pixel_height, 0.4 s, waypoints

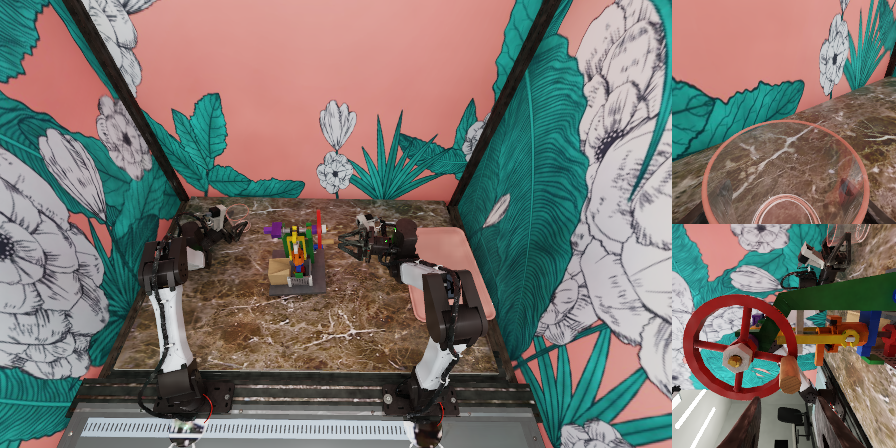R 30 691 490, -99 0 11, 0 100 -1, 38. L -358 847 706, 63 2 77, 77 -1 -63, 79. Camera 910, 1 78 63, 100 -2 0

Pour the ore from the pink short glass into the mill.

R342242219500500500501 L239220059501504500493
